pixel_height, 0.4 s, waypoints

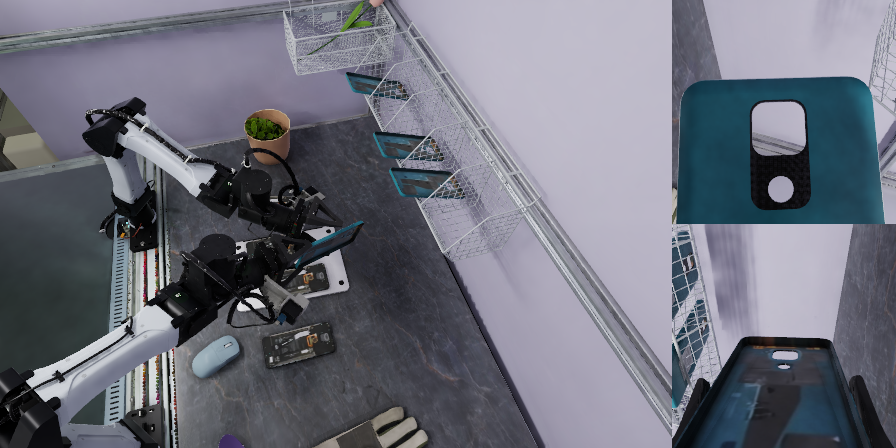R -68 686 393, 81 29 50, -28 96 -10, 76. L -11 711 454, 93 24 -27, 27 -96 11, 93. Camera 929, 0 82 57, 100 0 0

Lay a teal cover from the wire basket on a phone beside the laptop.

R300256241500500500486 L331238216500500500500
